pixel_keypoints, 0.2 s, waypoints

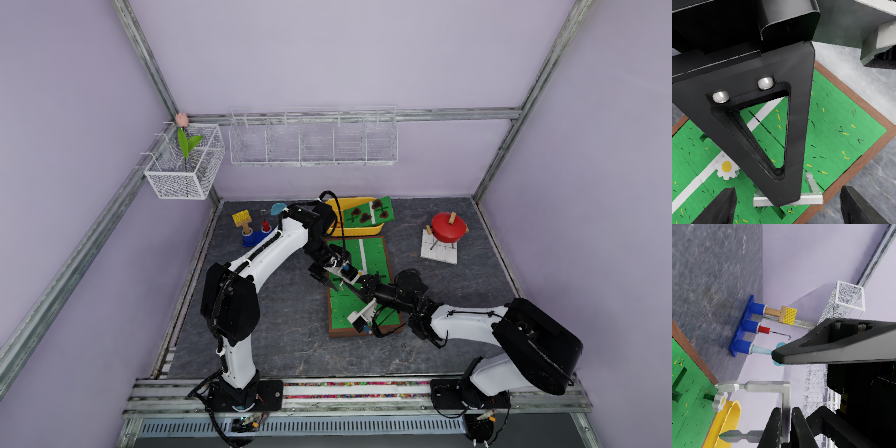R 33 165 786, -90 -23 38, -20 -55 -81, 5. L 18 157 790, 53 70 48, -64 70 -31, 64. Camera 877, -1 -64 -77

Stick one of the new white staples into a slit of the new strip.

R552607500512588496511585504 L483541500496600499516563502
